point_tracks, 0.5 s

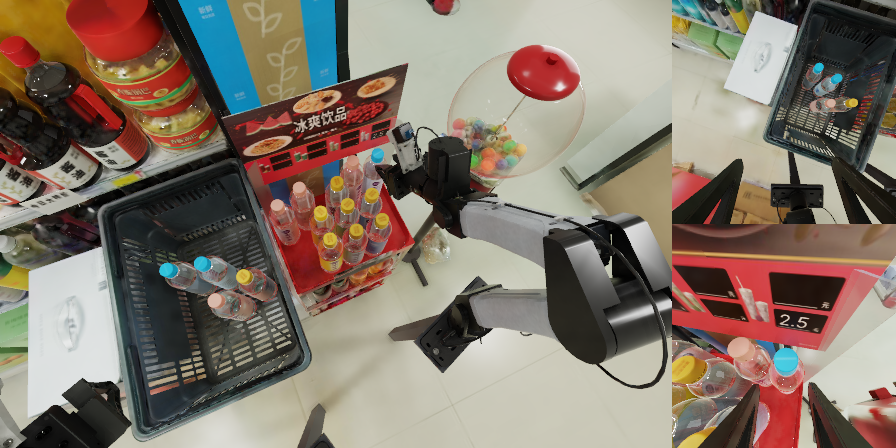R 119 -138 711, -49 -46 74, 82 -52 22, 50. L -297 223 350, -30 3 95, 73 -64 25, 92. Camera 830, 0 -36 -93
0: (425.0, 182.8, 0.622)
1: (375.9, 171.1, 0.703)
2: (399.9, 156.6, 0.719)
10: (-9.1, 514.5, 0.235)
11: (117.1, 384.6, 0.364)
12: (23.0, 464.0, 0.336)

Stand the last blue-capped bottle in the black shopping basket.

0: (417.3, 175.8, 0.639)
1: (370.4, 164.6, 0.719)
2: (394.1, 150.4, 0.734)
10: (-9.3, 514.7, 0.235)
11: (117.0, 384.6, 0.364)
12: (22.9, 464.1, 0.336)
